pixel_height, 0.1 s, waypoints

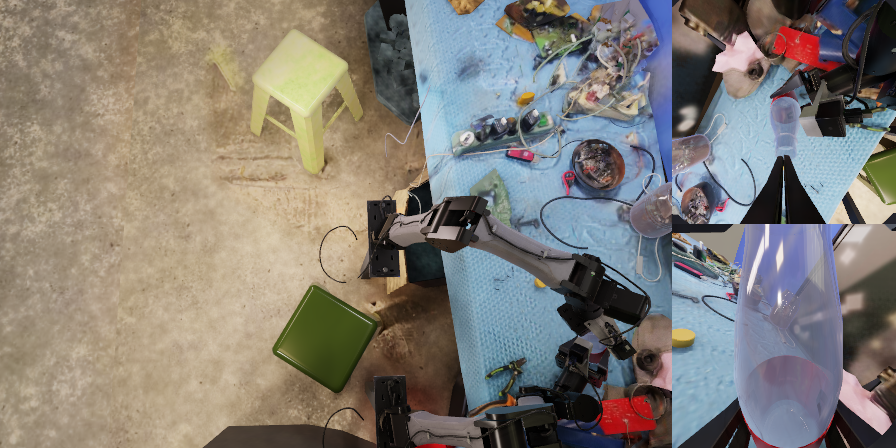R 618 1198 -17, 60 8 79, 68 -56 -47, 60. L 550 1078 29, 44 85 -30, -81 24 -53, 3. Camera 1290, 0 97 22, 100 0 0

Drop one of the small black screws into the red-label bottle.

R595342091501499499493 L592323221497501496497
